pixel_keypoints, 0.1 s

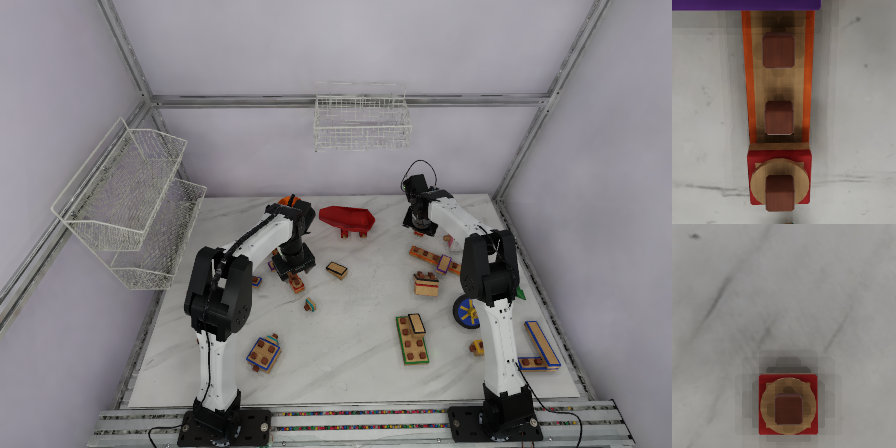R 280 9 1068, 22 24 95, 89 34 -29, 55. L -114 146 927, -1 65 76, 86 -38 33, 55. Camera 878, 0 -65 -76

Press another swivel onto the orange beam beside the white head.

R586490505572496506597510504 L456540500472568500448585500
